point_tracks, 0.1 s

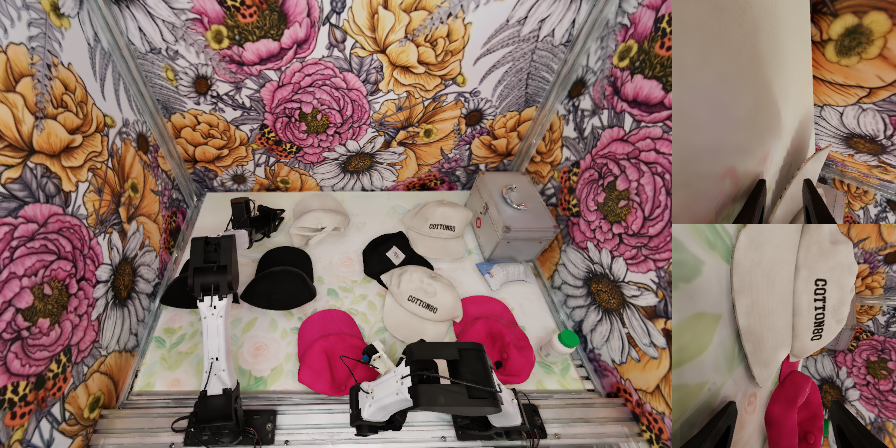R 203 319 804, 50 -42 75, 15 -81 -56, 69. L -193 -33 1143, 55 -30 78, 20 -86 -47, 27. Camera 866, -1 -65 -76
0: (401.0, 392.4, 0.713)
1: (412.8, 363.2, 0.829)
2: (423.4, 341.8, 0.779)
10: (256.1, 225.1, 1.049)
11: (282.0, 208.8, 1.132)
12: (280.5, 220.5, 1.154)

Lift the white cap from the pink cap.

0: (403.1, 390.0, 0.723)
1: (412.9, 360.5, 0.840)
2: (423.9, 339.3, 0.788)
10: (254.3, 219.0, 1.018)
11: (281.9, 202.4, 1.098)
12: (280.2, 214.4, 1.121)
